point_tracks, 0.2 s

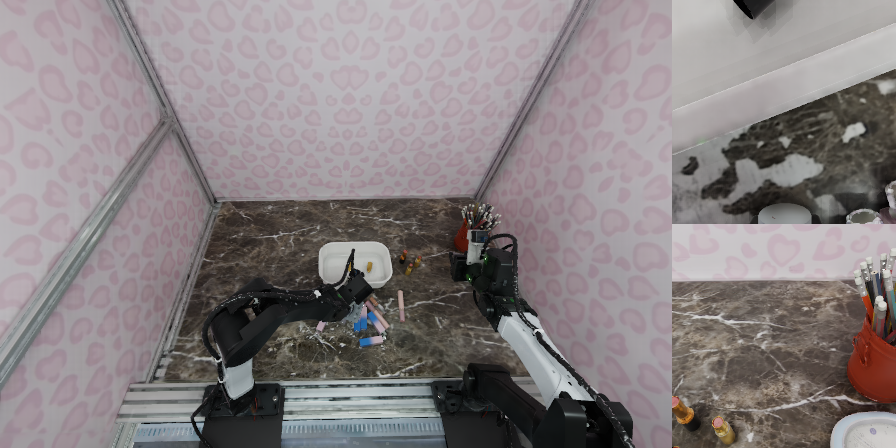R 367 92 830, -3 -39 92, 100 -1 3, 43. L 37 267 905, 15 26 95, 94 27 -22, 20. Camera 883, 1 -63 -77
0: (479.7, 277.7, 0.720)
1: (448.8, 255.1, 0.829)
2: (469.7, 254.7, 0.831)
10: (342.7, 306.8, 0.791)
11: (353.3, 308.2, 0.900)
12: (341.7, 304.1, 0.909)

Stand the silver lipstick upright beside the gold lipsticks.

0: (478.8, 280.7, 0.711)
1: (442.2, 259.1, 0.814)
2: (461.4, 258.2, 0.827)
10: (342.4, 306.9, 0.791)
11: (349.5, 307.6, 0.903)
12: (343.6, 305.6, 0.908)
